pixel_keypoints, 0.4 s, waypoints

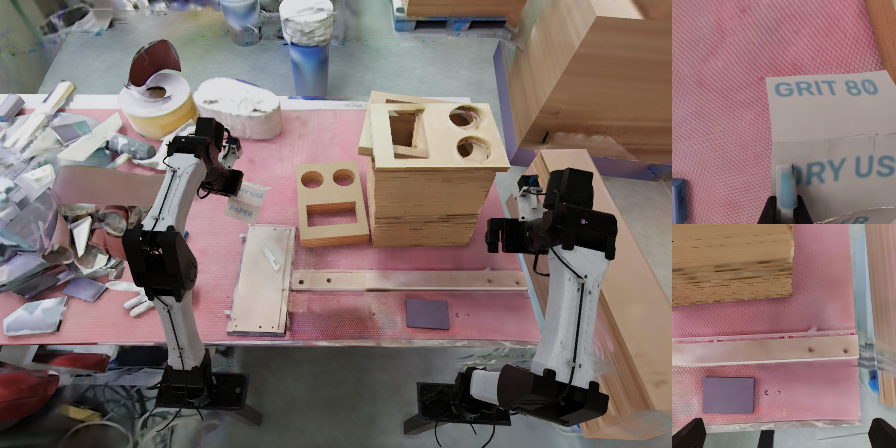R 366 31 780, 3 10 99, 100 4 -3, 95. L -278 -87 999, 7 26 96, 97 21 -13, 10. Camera 954, 1 -54 -84

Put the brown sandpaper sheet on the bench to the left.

L368421533387449531380448528
